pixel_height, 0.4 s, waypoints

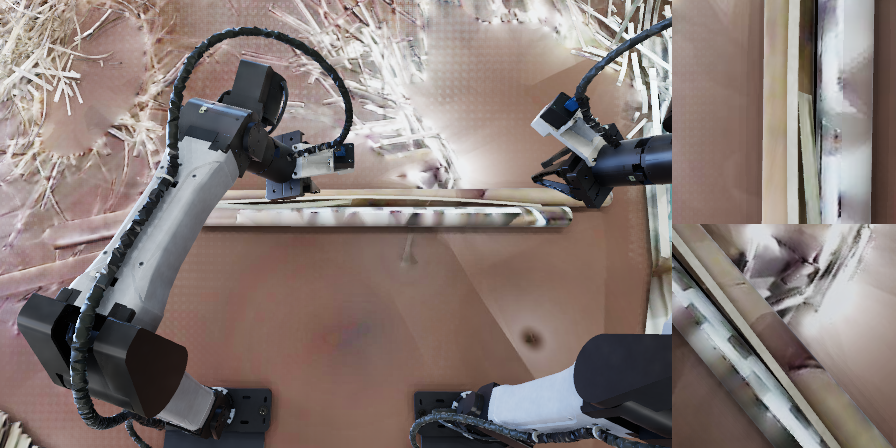R 308 502 235, -38 87 31, 65 1 76, 27. L -56 555 251, 44 89 12, 2 13 -99, 35. Camera 713, -3 96 29, 100 3 0

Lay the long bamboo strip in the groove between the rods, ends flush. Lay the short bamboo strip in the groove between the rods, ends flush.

R546172212501500500501 L311177170503500498501
